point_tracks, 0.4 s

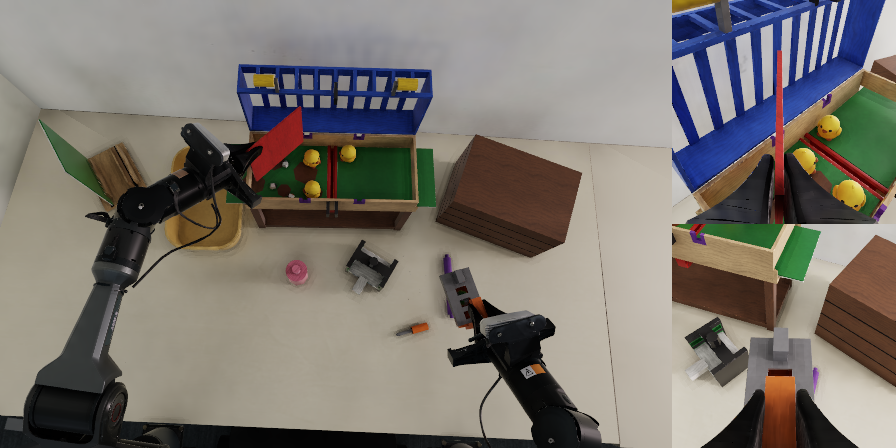R 233 140 725, -23 -53 81, 96 -25 11, 16. L -138 -125 756, 63 -50 59, 70 69 -17, 4. Camera 1002, 3 -28 -96
0: (520.7, 368.4, 0.627)
1: (468.4, 312.9, 0.723)
2: (488.7, 306.9, 0.727)
10: (197.4, 181.7, 0.685)
11: (259.8, 155.2, 0.754)
12: (250.4, 146.0, 0.758)

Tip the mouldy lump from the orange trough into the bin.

0: (520.6, 368.5, 0.627)
1: (472.8, 311.7, 0.724)
2: (484.2, 308.3, 0.726)
10: (204.0, 187.8, 0.703)
11: (263.5, 160.8, 0.773)
12: (255.8, 153.2, 0.776)
